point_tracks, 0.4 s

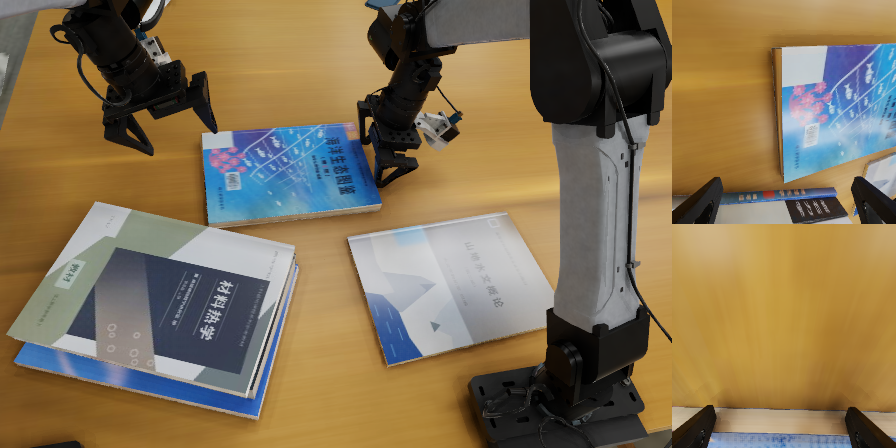R 62 -105 774, -29 60 75, 20 80 -56, 95. L -218 -123 658, 24 53 81, 95 -30 -9, 95. Camera 567, 9 -60 -80
0: (402.4, 101.7, 0.684)
1: (365.6, 135.2, 0.806)
2: (382.6, 186.1, 0.742)
10: (127.7, 66.5, 0.561)
11: (217.7, 122.8, 0.653)
12: (141.9, 148.5, 0.663)

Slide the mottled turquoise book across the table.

0: (375.9, 103.1, 0.678)
1: (341.2, 136.9, 0.799)
2: (355.4, 188.1, 0.734)
